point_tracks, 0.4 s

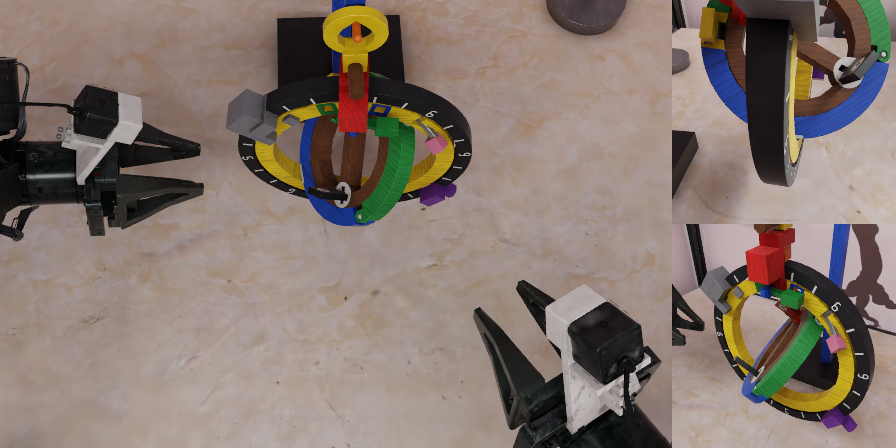R 124 64 571, -50 -72 48, 86 -47 19, 36. L -138 -50 742, 97 -4 23, 13 91 -39, 36. Camera 845, 0 -39 -92
0: (626.0, 460.7, 0.513)
1: (478.3, 334.7, 0.565)
2: (543.1, 295.4, 0.576)
10: (47.6, 173.0, 0.714)
11: (187.3, 196.5, 0.731)
12: (183.6, 143.1, 0.753)

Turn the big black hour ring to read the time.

0: (626.0, 460.7, 0.513)
1: (478.4, 334.6, 0.565)
2: (543.0, 295.4, 0.576)
10: (65.9, 159.0, 0.732)
11: (197.6, 198.2, 0.742)
12: (201.8, 145.4, 0.765)
